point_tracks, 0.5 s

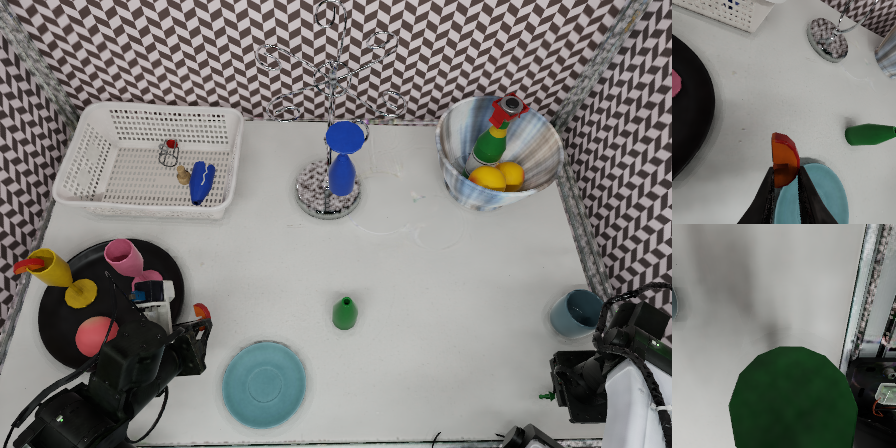R 371 281 754, 2 49 87, 2 87 -49, 7. L -218 165 739, 28 -30 91, 92 -17 -35, 20. Camera 851, 3 -49 -87
0: (596.2, 380.7, 0.650)
1: (559.6, 386.5, 0.761)
2: (563.9, 403.9, 0.748)
10: (152.0, 370.8, 0.630)
11: (210.6, 325.4, 0.732)
12: (190.3, 327.8, 0.746)

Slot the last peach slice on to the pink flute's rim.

0: (596.1, 380.9, 0.650)
1: (560.1, 388.9, 0.759)
2: (563.3, 401.7, 0.750)
10: (145.1, 357.3, 0.632)
11: (188.7, 290.2, 0.718)
12: (174.4, 299.3, 0.736)
